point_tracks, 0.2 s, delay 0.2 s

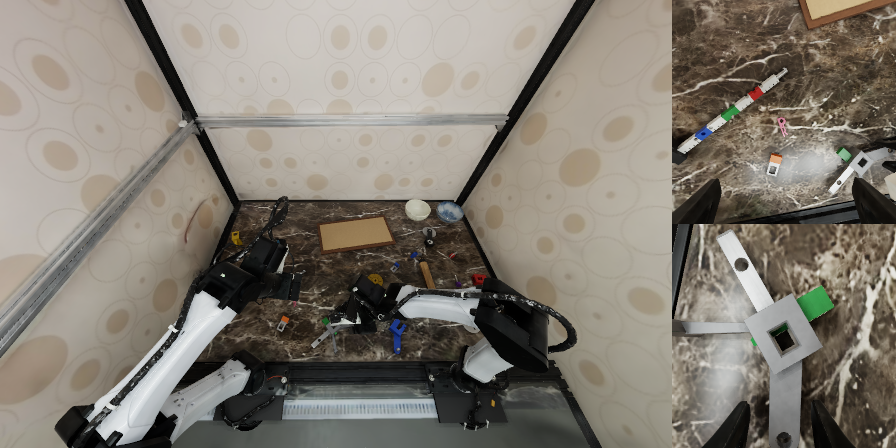R 48 332 724, -46 62 63, -17 -76 63, 42. L -155 170 624, 9 25 96, 99 11 -12, 95. Camera 799, 0 -63 -77
0: (370.7, 310.6, 0.648)
1: (352.4, 334.1, 0.704)
2: (348.4, 314.5, 0.743)
10: (264.5, 284.1, 0.508)
11: (301.2, 286.3, 0.617)
12: (262.7, 280.8, 0.631)

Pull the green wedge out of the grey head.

0: (365.7, 311.9, 0.656)
1: (347.2, 335.0, 0.711)
2: (343.6, 315.6, 0.750)
10: (264.6, 284.1, 0.508)
11: (301.2, 286.3, 0.617)
12: (262.7, 280.7, 0.631)
